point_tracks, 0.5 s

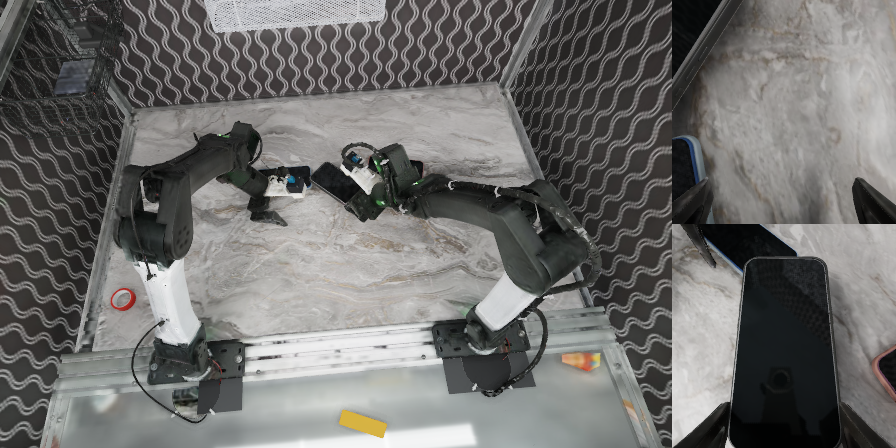R 54 -67 916, -50 -2 87, 64 -68 35, 75. L -120 -44 928, 59 43 68, -19 90 -40, 92. Camera 848, -2 -46 -89
0: (389.1, 194.3, 0.812)
1: (346.0, 209.5, 0.899)
2: (370.3, 184.0, 0.933)
10: (251.3, 181.6, 0.846)
11: (281.9, 226.7, 0.906)
12: (292.8, 186.8, 0.951)

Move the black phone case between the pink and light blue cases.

0: (374.4, 185.8, 0.843)
1: (342.5, 186.1, 0.944)
2: (360.0, 175.7, 0.958)
10: (248.4, 179.1, 0.834)
11: (281.0, 224.2, 0.894)
12: (291.7, 182.9, 0.937)
